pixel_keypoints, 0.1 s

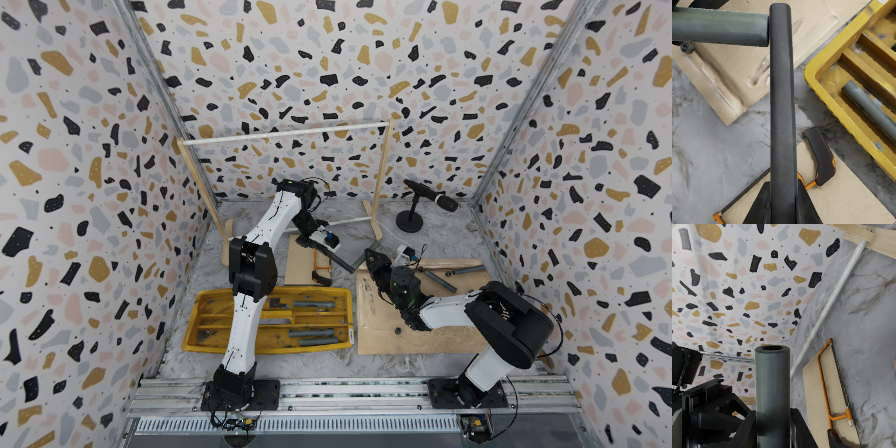R 103 94 873, -43 -61 67, 28 62 73, 19. L -34 85 891, 48 73 50, -64 67 -37, 14. Camera 894, 1 -64 -77

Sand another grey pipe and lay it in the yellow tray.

R554587500532541508533547492 L482504488499548491504542483
